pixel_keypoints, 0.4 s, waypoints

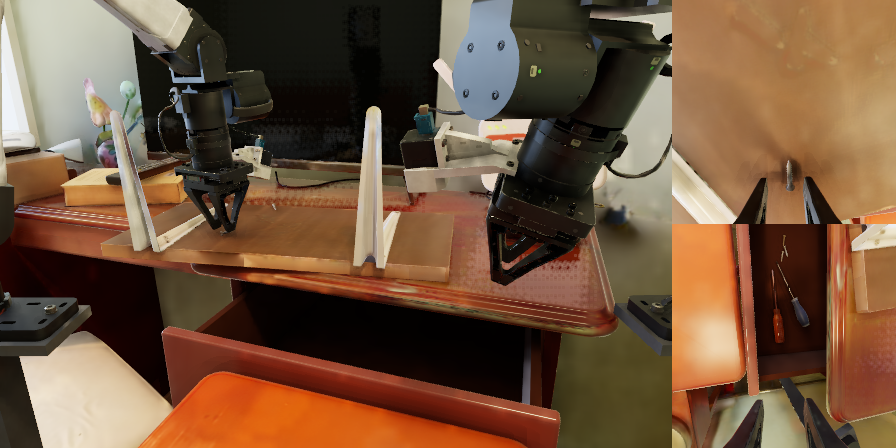R 149 32 416, -16 78 61, 39 -52 76, 31. L -172 -3 718, 6 93 36, 83 15 -54, 28. Camera 464, -2 -95 -31

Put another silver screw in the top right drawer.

R730373501665578503670533495 L375390500399511495375503499
